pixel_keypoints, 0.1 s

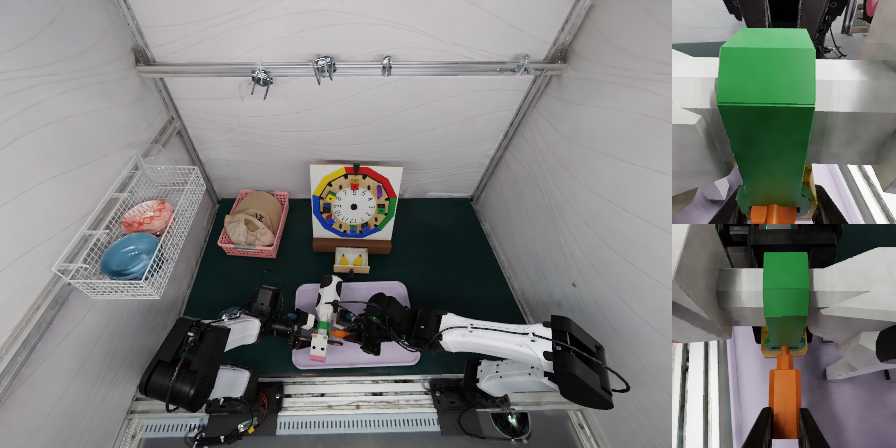R 33 304 745, -71 35 61, 15 -77 62, 19. L -42 318 779, 96 25 11, -12 76 -63, 38. Camera 881, 0 -64 -77

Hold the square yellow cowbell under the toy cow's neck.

R546657500509672505511657495 L444652500484678505487653496
